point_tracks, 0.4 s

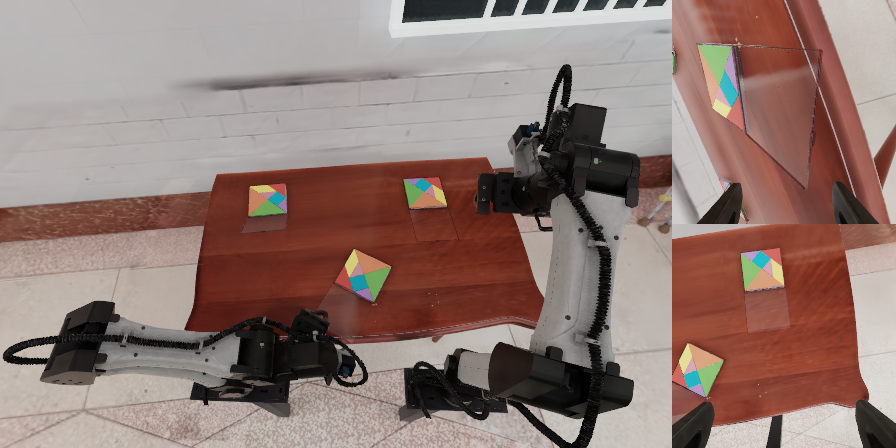R 310 -43 644, 3 6 100, 100 5 -3, 94. L -39 228 779, 34 -12 93, -33 91 25, 60. Camera 831, -1 -54 -84
0: (540.3, 190.5, 0.524)
1: (472.8, 199.1, 0.646)
2: (535.4, 202.3, 0.642)
10: (294.0, 351.4, 0.667)
11: (312.9, 341.3, 0.789)
12: (324.4, 311.2, 0.769)

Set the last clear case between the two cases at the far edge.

0: (540.3, 190.5, 0.524)
1: (472.8, 199.0, 0.645)
2: (535.4, 202.2, 0.642)
10: (299.1, 352.9, 0.669)
11: (319.5, 342.7, 0.789)
12: (330.9, 312.8, 0.768)
